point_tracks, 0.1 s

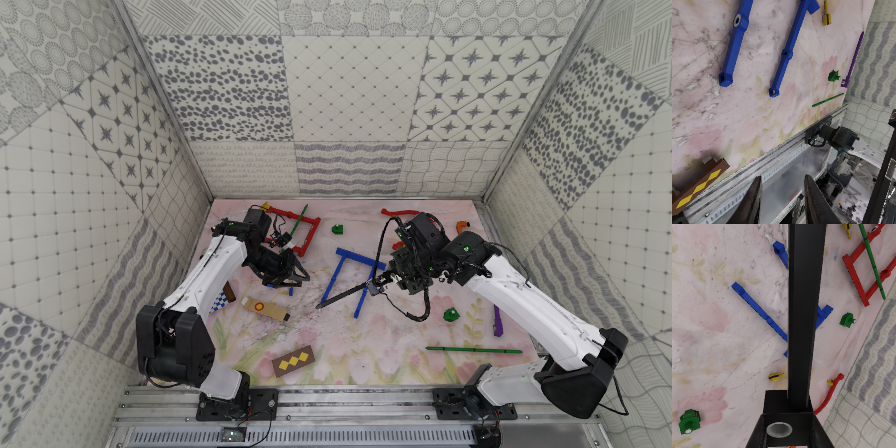R 149 124 725, -29 29 91, -40 -90 16, 27. L -91 148 764, 71 49 51, 71 -50 -49, 31. Camera 881, 0 -64 -77
0: (421.7, 265.9, 0.616)
1: (399.1, 282.0, 0.722)
2: (391.0, 264.7, 0.729)
10: (263.9, 260.3, 0.703)
11: (307.9, 275.8, 0.751)
12: (295.5, 283.6, 0.776)

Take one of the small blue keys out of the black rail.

0: (421.8, 266.3, 0.615)
1: (396.6, 277.5, 0.723)
2: (393.2, 270.1, 0.726)
10: (270.6, 262.5, 0.681)
11: (318.9, 279.0, 0.703)
12: (309.0, 285.2, 0.740)
